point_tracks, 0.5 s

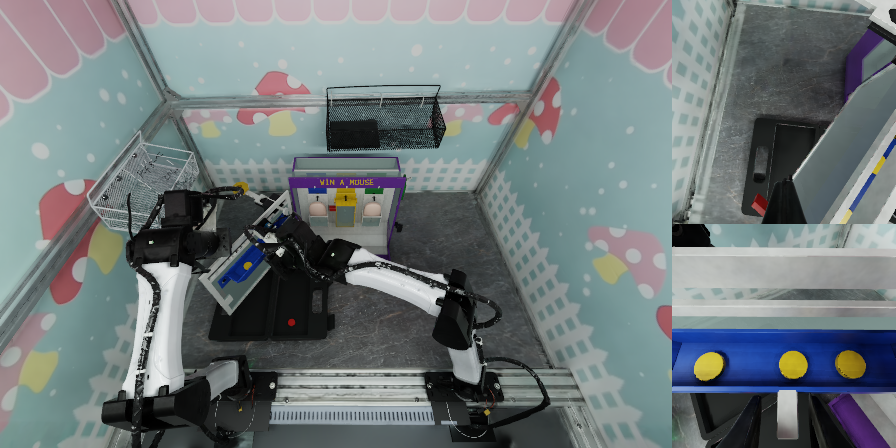R -170 82 743, -70 3 71, 51 -67 53, 31. L -292 49 699, -7 6 100, 99 -9 7, 0. Camera 881, -1 -62 -78
0: (299.7, 257.3, 0.658)
1: (266.2, 261.7, 0.730)
2: (278.2, 247.9, 0.757)
10: (199.3, 244.2, 0.580)
11: (223.5, 243.3, 0.700)
12: (215.4, 244.0, 0.698)

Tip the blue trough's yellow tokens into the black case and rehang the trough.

0: (300.3, 256.4, 0.658)
1: (270.3, 256.9, 0.738)
2: (275.1, 251.4, 0.748)
10: (199.4, 244.2, 0.579)
11: (223.6, 243.2, 0.700)
12: (215.5, 243.9, 0.698)
